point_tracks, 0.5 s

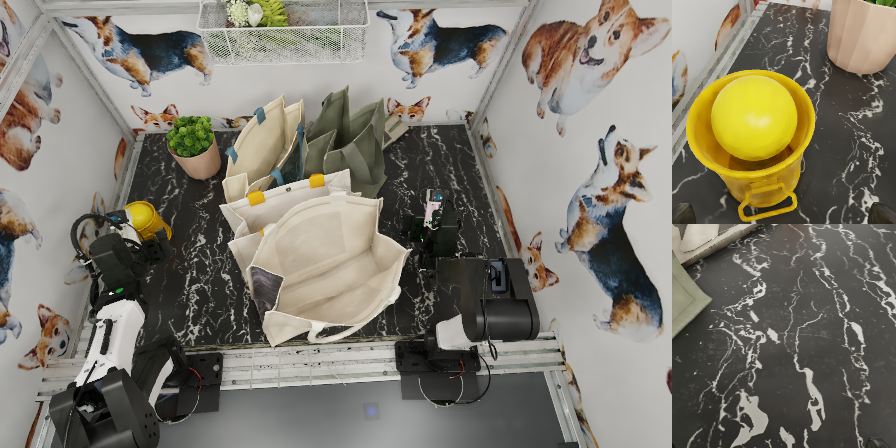R 241 -25 1000, -1 -53 85, 100 4 3, 91. L -470 31 886, -26 -50 83, 95 -26 14, 90. Camera 921, 1 -49 -87
0: (433.4, 239.3, 0.898)
1: (403.1, 214.1, 0.998)
2: (442.7, 215.6, 1.002)
10: (134.2, 265.5, 0.786)
11: (166.9, 230.6, 0.894)
12: (120.7, 242.6, 0.878)

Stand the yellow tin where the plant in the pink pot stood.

0: (433.4, 239.2, 0.898)
1: (403.1, 214.0, 0.998)
2: (442.7, 215.5, 1.002)
10: (136.6, 269.6, 0.803)
11: (163.5, 231.3, 0.905)
12: (117.6, 246.0, 0.885)
